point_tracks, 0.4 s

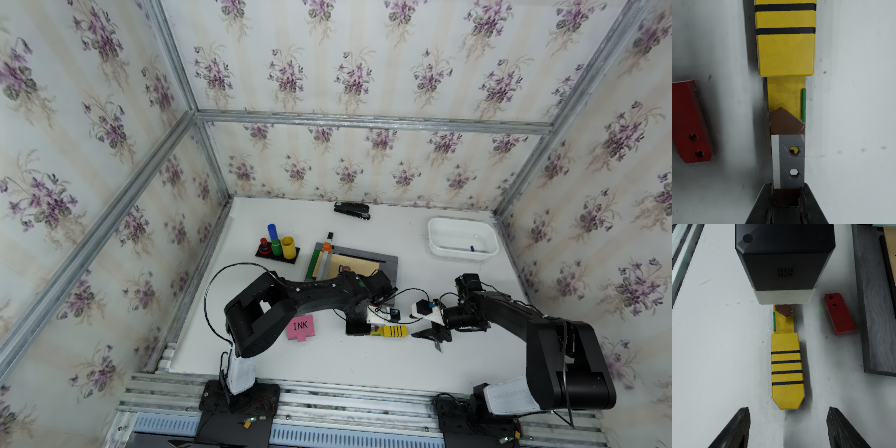R 231 296 839, -78 36 51, 7 -76 65, 49. L 72 308 859, 15 65 74, -1 75 -66, 18. Camera 889, 1 -65 -76
0: (456.6, 317.9, 0.778)
1: (416.8, 337.8, 0.817)
2: (414.3, 314.3, 0.861)
10: (356.4, 310.0, 0.770)
11: (360.5, 333.8, 0.846)
12: (360.0, 321.3, 0.871)

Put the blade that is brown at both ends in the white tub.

0: (456.6, 317.8, 0.778)
1: (416.7, 337.9, 0.816)
2: (414.2, 314.2, 0.861)
10: (356.7, 308.0, 0.762)
11: (361.7, 331.2, 0.841)
12: (361.2, 319.5, 0.863)
